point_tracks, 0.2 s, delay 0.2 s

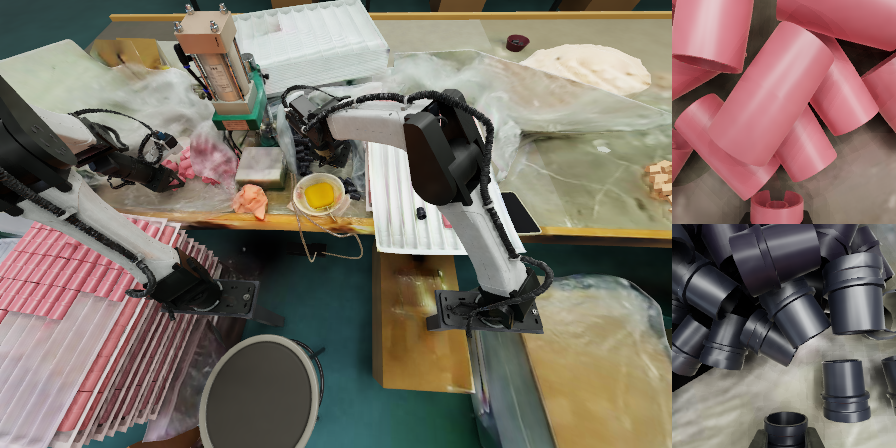R -5 -196 705, 13 -4 99, 93 34 -11, 18. L -460 -122 686, 23 8 97, 87 42 -24, 20. Camera 555, -3 -46 -89
0: (327.6, 146.9, 0.586)
1: (328.5, 156.2, 0.707)
2: (340.2, 160.1, 0.703)
10: (133.4, 169.4, 0.569)
11: (182.2, 184.7, 0.681)
12: (172.4, 179.4, 0.691)

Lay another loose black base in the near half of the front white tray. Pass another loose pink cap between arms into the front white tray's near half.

0: (327.0, 115.9, 0.501)
1: (328.8, 132.8, 0.621)
2: (339.4, 136.4, 0.619)
10: (113.9, 160.3, 0.501)
11: (172.9, 178.4, 0.610)
12: (165.7, 175.3, 0.619)
